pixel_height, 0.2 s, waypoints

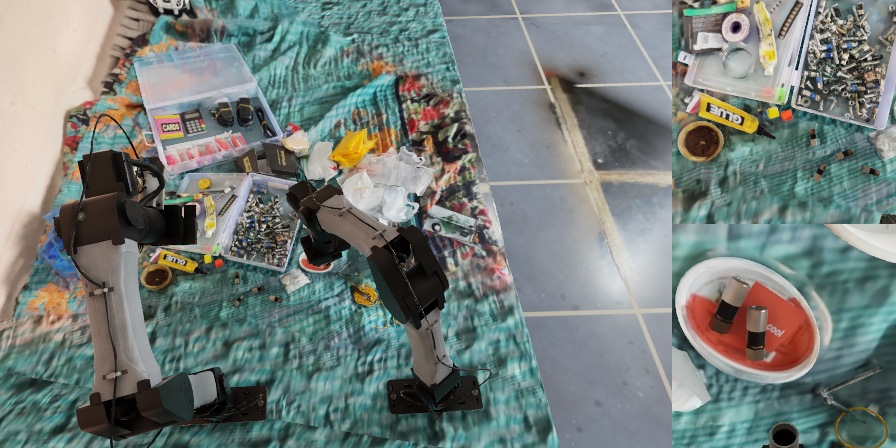R -37 912 425, 0 100 -1, 93 0 36, 9. L -319 658 375, -3 89 46, 100 1 4, 92. Camera 975, -1 87 50, 100 2 0

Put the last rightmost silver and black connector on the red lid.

R327256057500510499491 L169227317
